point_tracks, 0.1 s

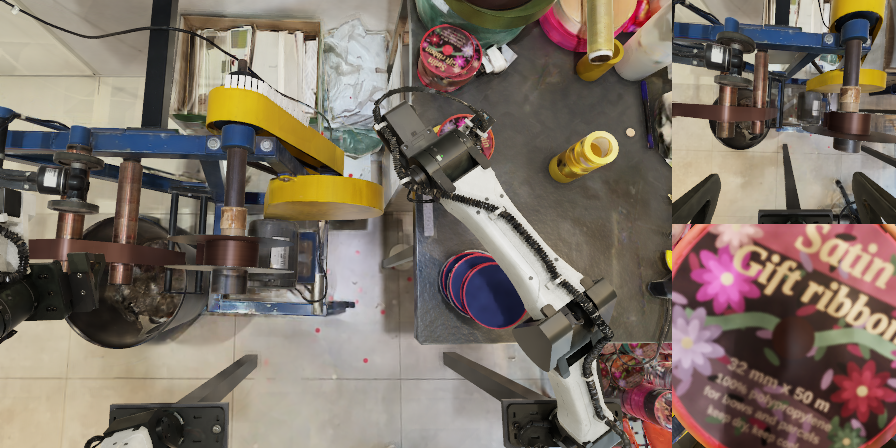R 178 -99 823, 29 -16 95, 71 70 -10, 70. L -344 49 588, 1 -30 96, 100 -4 -2, 94. Camera 843, 0 -14 -99
0: (432.0, 170.8, 0.709)
1: (419.6, 149.5, 0.827)
2: (457.6, 185.3, 0.818)
10: (-8.4, 308.6, 0.474)
11: (104.9, 261.8, 0.587)
12: (14.5, 265.4, 0.589)

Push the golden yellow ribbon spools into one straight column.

0: (427.2, 186.5, 0.688)
1: (409.5, 164.2, 0.807)
2: (451.7, 196.2, 0.799)
10: (-8.4, 308.7, 0.473)
11: (104.9, 261.9, 0.587)
12: (14.5, 265.4, 0.589)
